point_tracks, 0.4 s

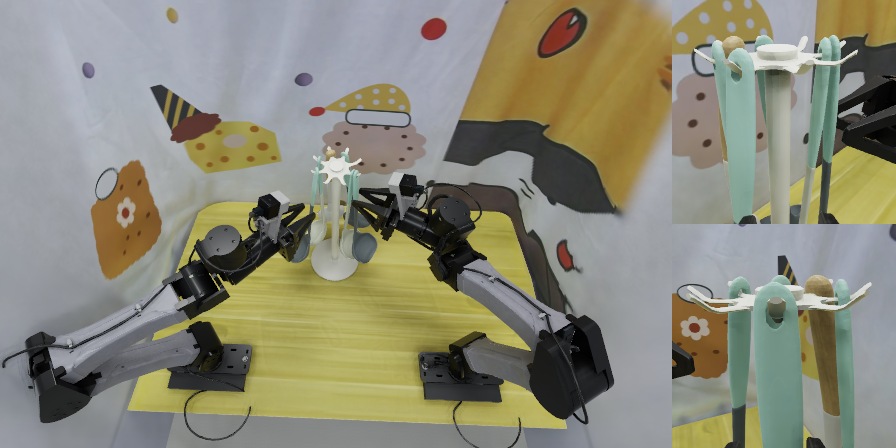R 54 -54 723, -89 -43 13, 44 -75 50, 31. L -64 -22 696, 71 -59 39, 70 61 -38, 30. Camera 926, 1 -54 -84
0: (414.1, 222.9, 0.707)
1: (356.8, 207.1, 0.710)
2: (366.5, 189.8, 0.735)
10: (257.3, 249.4, 0.649)
11: (312.9, 220.5, 0.686)
12: (296.5, 206.0, 0.705)

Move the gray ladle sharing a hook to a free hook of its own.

0: (411.4, 220.4, 0.710)
1: (354.3, 205.0, 0.710)
2: (364.0, 187.3, 0.735)
10: (257.4, 249.4, 0.649)
11: (313.0, 220.5, 0.686)
12: (296.5, 205.8, 0.705)
